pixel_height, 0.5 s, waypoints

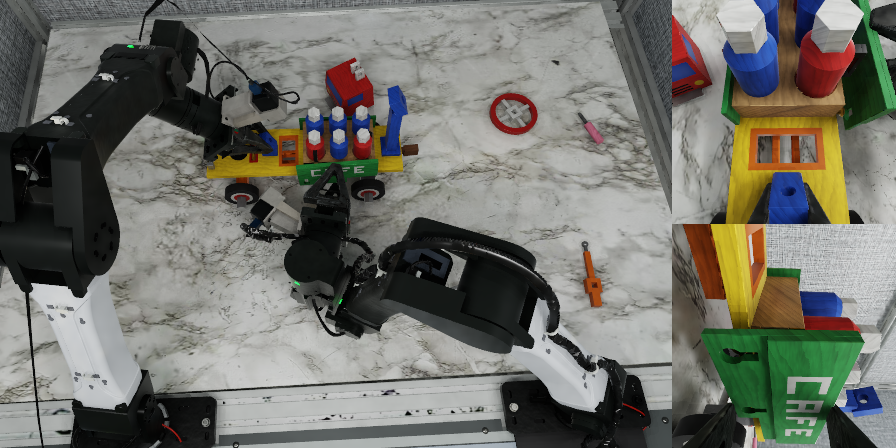R -8 705 361, 19 2 98, -2 -100 2, 59. L -120 698 424, 70 71 2, 4 -1 -100, 18. Camera 790, -1 93 38, 100 1 0

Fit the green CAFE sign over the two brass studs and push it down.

R337180087501501503460 L265143093500500500482
